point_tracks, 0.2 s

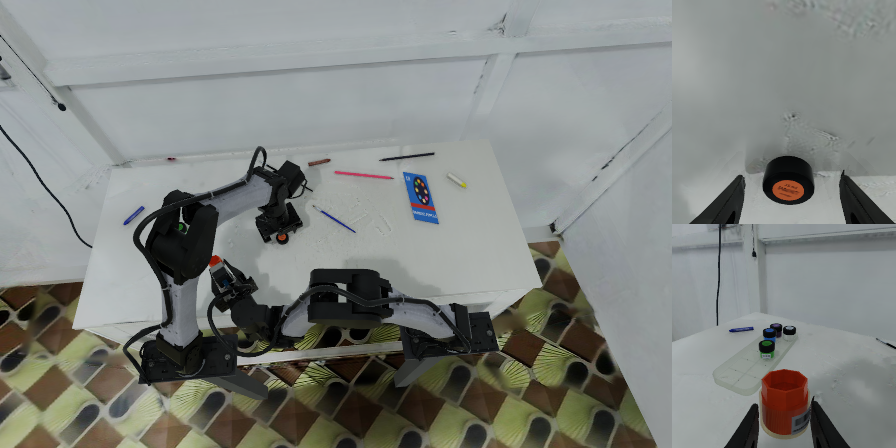R -280 108 930, -58 -70 41, 81 -53 25, 34. L -147 30 1056, 2 48 88, 88 -42 22, 63. Camera 959, -2 -48 -88
0: (243.8, 308.1, 0.881)
1: (209.7, 274.9, 0.923)
2: (229.5, 262.5, 0.937)
10: (275.6, 213.0, 0.951)
11: (296.0, 228.6, 1.065)
12: (268.4, 241.6, 1.047)

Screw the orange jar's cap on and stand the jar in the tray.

0: (243.8, 308.1, 0.881)
1: (215.9, 270.9, 0.927)
2: (223.3, 266.3, 0.932)
10: (275.7, 213.7, 0.952)
11: (295.9, 229.6, 1.066)
12: (268.0, 242.7, 1.047)
